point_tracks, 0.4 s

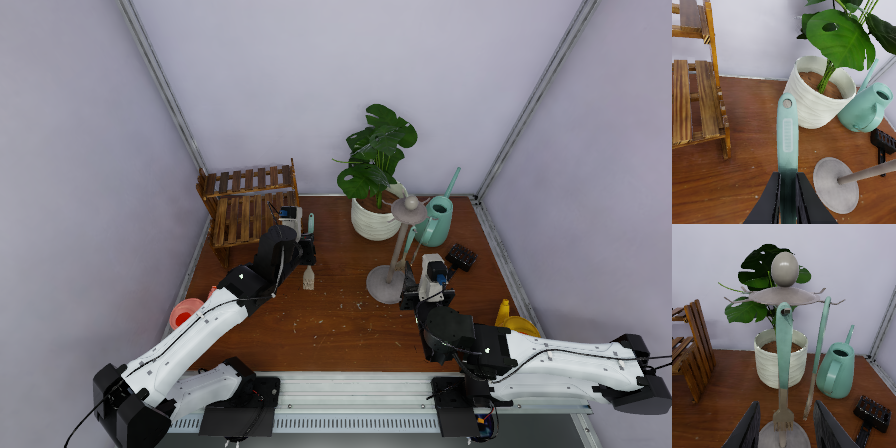R 181 95 623, -4 -75 66, 100 -5 1, 38. L -73 35 734, 34 -38 86, 93 0 -36, 13. Camera 883, 0 -63 -78
0: (430.8, 318.0, 0.543)
1: (403.6, 266.7, 0.622)
2: (429.4, 265.4, 0.623)
10: (286.5, 259.5, 0.631)
11: (314.2, 237.4, 0.728)
12: (303.2, 237.1, 0.740)

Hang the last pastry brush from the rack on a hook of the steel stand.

0: (430.8, 318.0, 0.543)
1: (403.6, 266.8, 0.622)
2: (429.3, 265.5, 0.623)
10: (291.3, 257.4, 0.594)
11: (330.9, 231.6, 0.662)
12: (324.6, 228.6, 0.672)
